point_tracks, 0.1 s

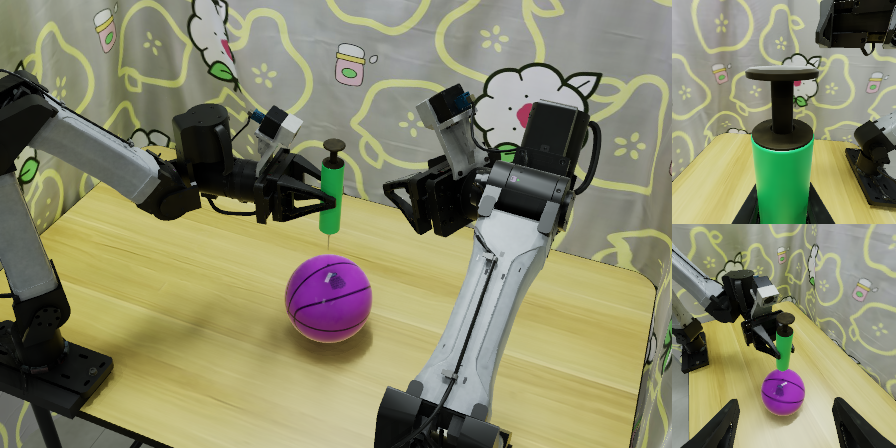R 91 -52 921, -61 -20 76, 76 -40 51, 70. L -7 -38 1076, 95 18 -25, -30 58 -76, 30. Camera 907, 1 -78 -63
0: (494.8, 197.2, 0.830)
1: (386.3, 193.6, 0.899)
2: (442.2, 164.3, 0.944)
10: (247.8, 180.5, 1.106)
11: (324.8, 205.8, 1.057)
12: (336.4, 185.3, 1.095)

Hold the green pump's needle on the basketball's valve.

0: (495.3, 195.7, 0.833)
1: (386.2, 191.1, 0.899)
2: (440.1, 162.1, 0.945)
10: (246.6, 177.9, 1.102)
11: (327.0, 195.3, 1.062)
12: (331.8, 186.8, 1.076)
